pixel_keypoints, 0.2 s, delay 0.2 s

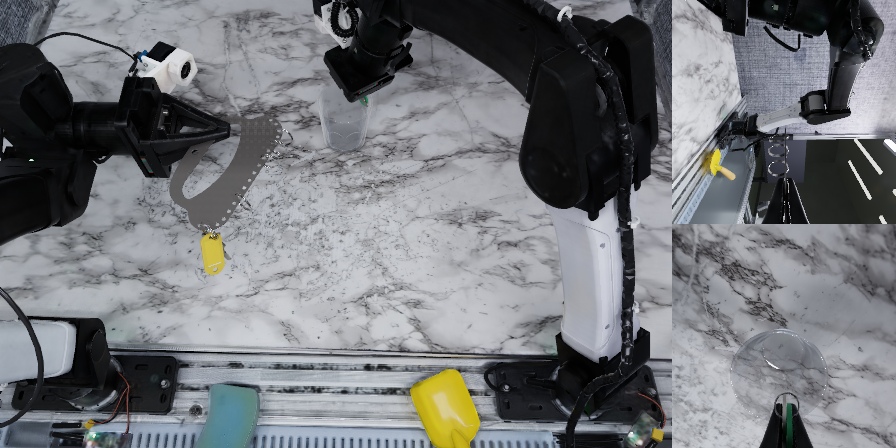R 28 -191 764, -17 25 95, 83 -49 28, 4. L -128 -101 577, 100 2 -2, -1 -45 -89, 2. Camera 707, -1 -47 -88

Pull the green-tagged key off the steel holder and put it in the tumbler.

R527230526506310522517301520 L273359499380354503384368496
